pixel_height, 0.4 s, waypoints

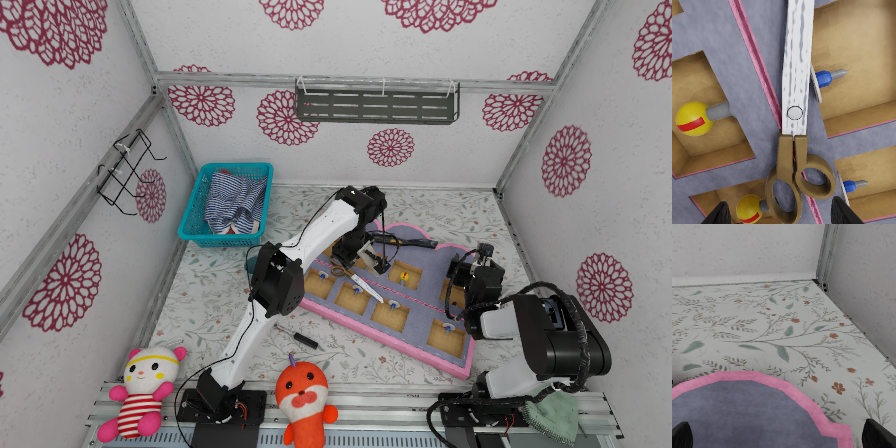R 408 777 511, 29 26 92, 96 -6 -28, 92. L 54 767 501, 2 100 2, -66 3 -75, 54. Camera 876, 1 77 64, 100 -1 0

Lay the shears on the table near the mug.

R474260099 L351263107496501503501
